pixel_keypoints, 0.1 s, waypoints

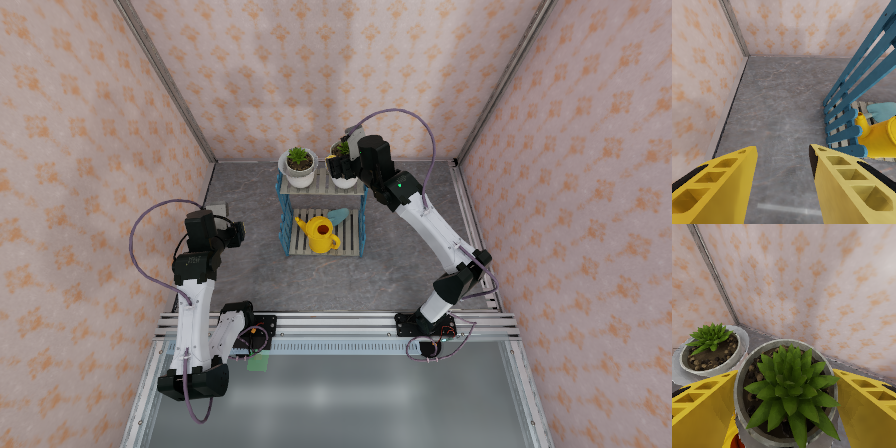R 29 -204 787, -41 -55 73, 89 -40 21, 86. L -329 9 833, -8 -35 93, 99 -9 5, 50. Camera 985, -1 -50 -87

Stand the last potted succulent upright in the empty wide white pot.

R530423511496405506524388504 L380528499406503500380506500
